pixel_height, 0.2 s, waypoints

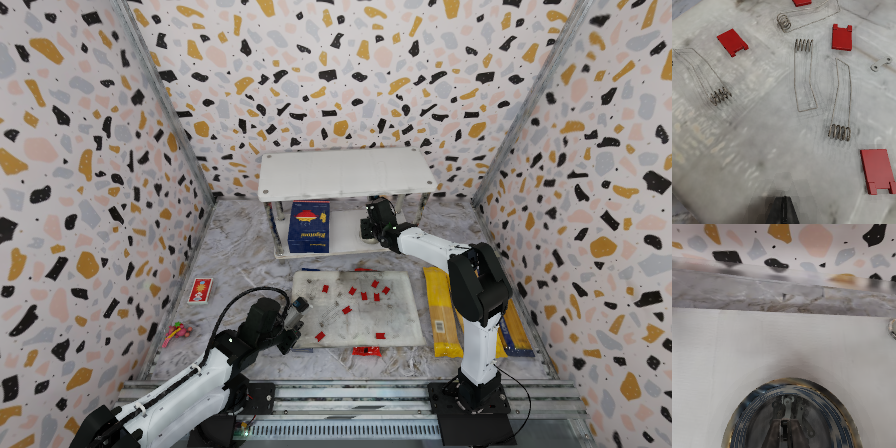R 134 732 638, -9 62 78, 99 -3 14, 5. L -93 805 305, 54 69 48, 66 -1 -75, 0. Camera 864, 1 76 65, 100 -1 0

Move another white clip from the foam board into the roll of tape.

R372221130501504502495 L300326057499499501500
